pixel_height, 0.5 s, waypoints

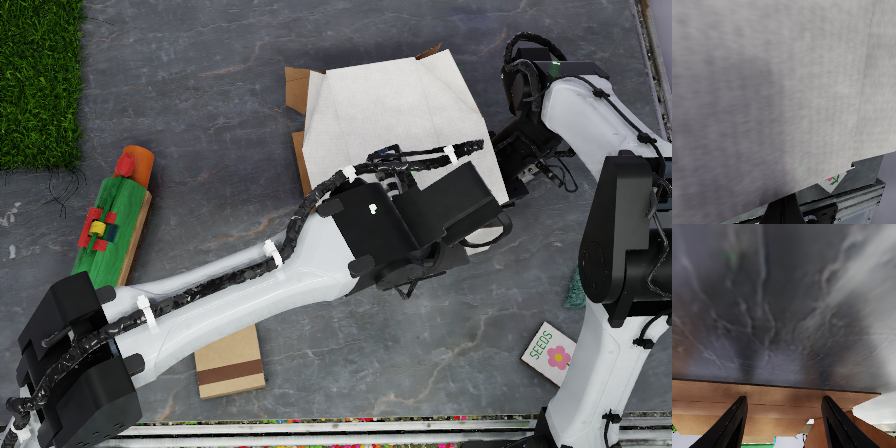R 214 832 364, -42 89 -17, 40 2 -91, 59. L 148 717 244, 37 89 26, 89 -42 18, 0. Camera 850, 5 93 36, 100 -5 0

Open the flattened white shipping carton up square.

R454203004499498498501 L424249135501499499500
